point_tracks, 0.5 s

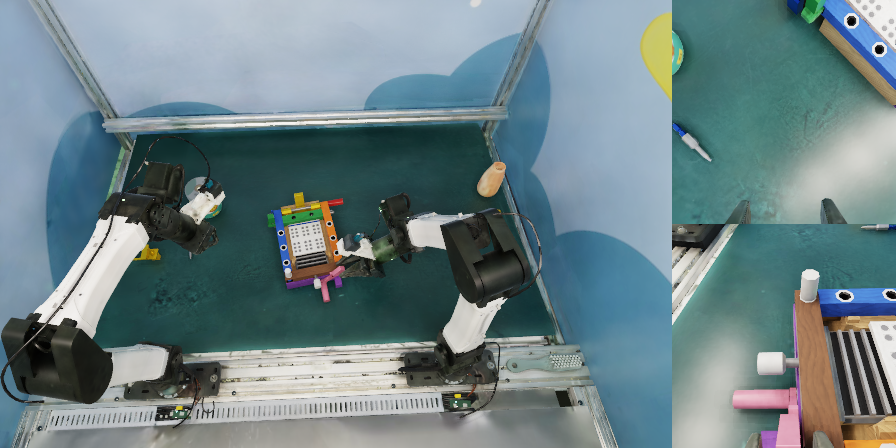R 17 107 965, -85 42 31, -22 -82 52, 25. L -284 27 886, 22 20 95, 85 44 -29, 35. Camera 946, 0 -54 -84
0: (387.3, 248.1, 0.927)
1: (345.0, 276.7, 0.953)
2: (340.8, 260.2, 0.977)
10: (174.4, 225.5, 0.772)
11: (216.9, 242.0, 0.878)
12: (198.0, 230.8, 0.894)

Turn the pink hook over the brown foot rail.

0: (387.3, 248.1, 0.927)
1: (344.5, 274.6, 0.956)
2: (341.3, 262.2, 0.974)
10: (173.7, 223.9, 0.769)
11: (216.6, 239.8, 0.876)
12: (197.8, 228.4, 0.892)
